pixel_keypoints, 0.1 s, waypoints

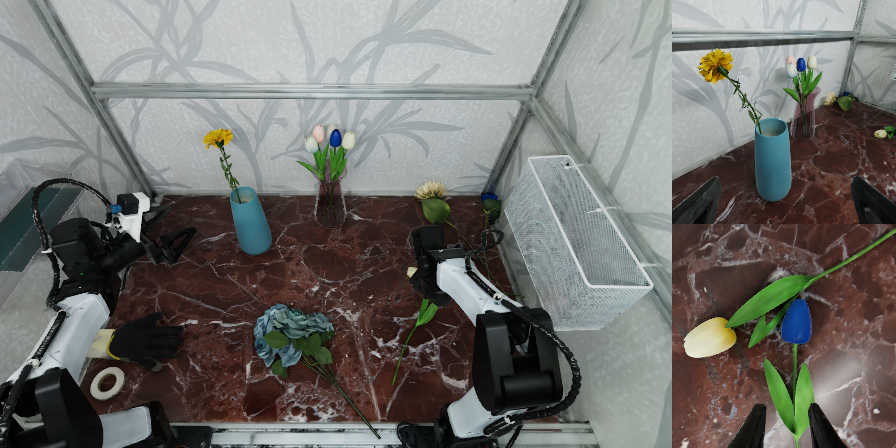R 250 174 902, 24 39 89, 72 54 -43, 28. L -344 -7 766, 65 -52 56, 76 49 -43, 95. Camera 885, 0 -64 -77

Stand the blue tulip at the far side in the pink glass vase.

R598586497589594499608613494 L289542501359517498327476502
